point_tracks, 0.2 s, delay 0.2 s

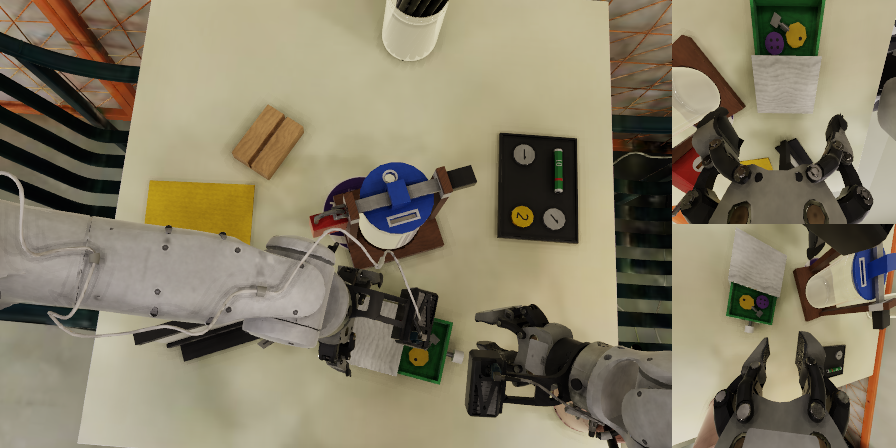R 195 137 769, -56 -17 81, 4 -98 -18, 37. L 27 136 818, 30 28 91, -22 95 -22, 120. Camera 915, 0 -23 -97
0: (566.6, 362.8, 0.672)
1: (484.0, 349.8, 0.774)
2: (487.9, 308.2, 0.764)
10: (328.3, 309.8, 0.709)
11: (344.6, 373.3, 0.803)
12: (366.4, 273.8, 0.833)

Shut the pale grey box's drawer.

0: (551.1, 398.5, 0.690)
1: (470.6, 372.4, 0.791)
2: (474.0, 334.5, 0.772)
10: (339.1, 317.7, 0.726)
11: (347.5, 378.9, 0.821)
12: (372.0, 282.0, 0.852)
